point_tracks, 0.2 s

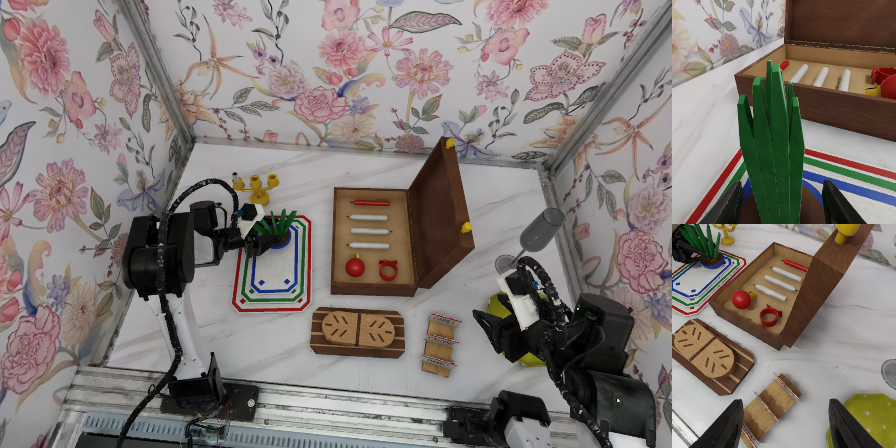R 284 154 690, -41 -28 87, 87 -41 28, 56. L -157 14 985, 91 -19 37, 36 79 -49, 53. Camera 899, 2 -54 -84
0: (551.1, 345.1, 0.586)
1: (475.6, 318.6, 0.679)
2: (507.1, 298.6, 0.700)
10: (229.2, 238.8, 0.940)
11: (280.0, 240.9, 0.967)
12: (272.0, 218.6, 1.003)

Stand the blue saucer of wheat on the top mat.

0: (551.1, 345.2, 0.586)
1: (475.6, 318.6, 0.679)
2: (507.1, 298.7, 0.700)
10: (224.1, 238.6, 0.931)
11: (275.6, 240.7, 0.957)
12: (267.4, 218.1, 0.994)
